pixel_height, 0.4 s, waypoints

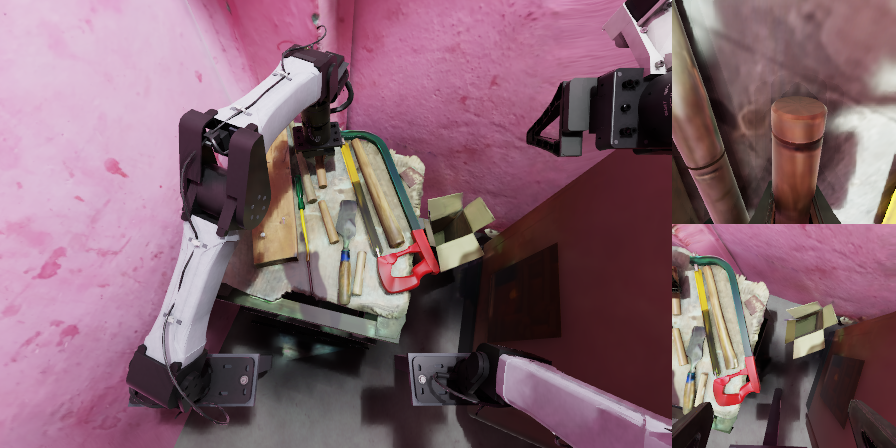R 279 246 222, -3 88 47, 100 2 3, 92. L -37 548 411, 0 100 1, 99 0 16, 21. Camera 561, 1 91 40, 100 -1 0

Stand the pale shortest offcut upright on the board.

R576135315 L317151049501499501479
